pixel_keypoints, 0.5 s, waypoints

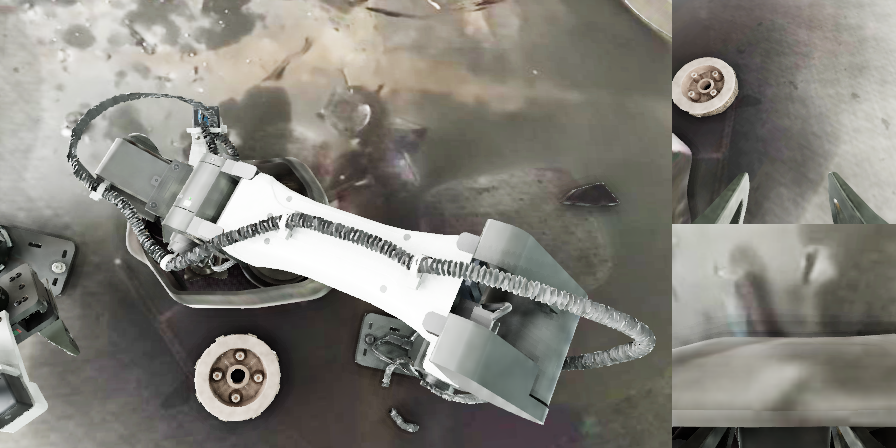R -154 -22 657, -20 -9 98, 98 -7 19, 66. L -290 139 512, 25 68 68, -79 55 -27, 57. Camera 703, 21 -15 -97

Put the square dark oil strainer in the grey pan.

R374472432342467443411461445 L129600501173744500242677499
